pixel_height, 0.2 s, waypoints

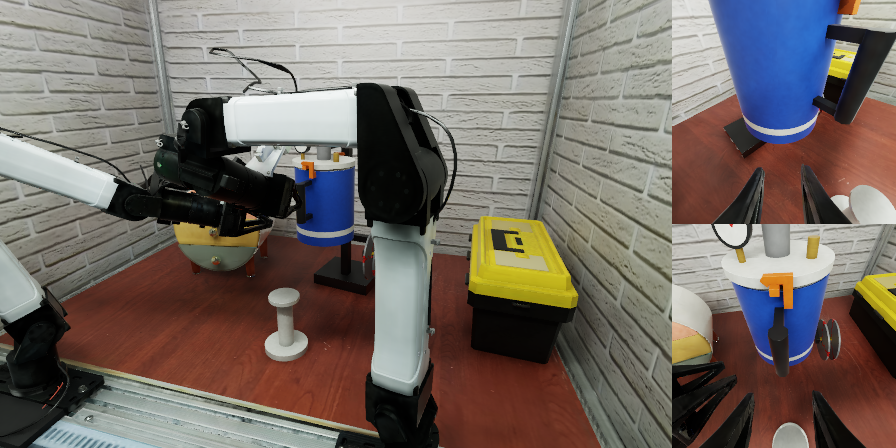R -91 170 620, 39 41 82, 90 3 -44, 44. L -149 235 711, 90 28 34, 36 -1 -93, 29. Camera 462, 0 32 95, 100 0 0

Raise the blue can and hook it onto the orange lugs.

R282204290498499496501 L264220227500500500501
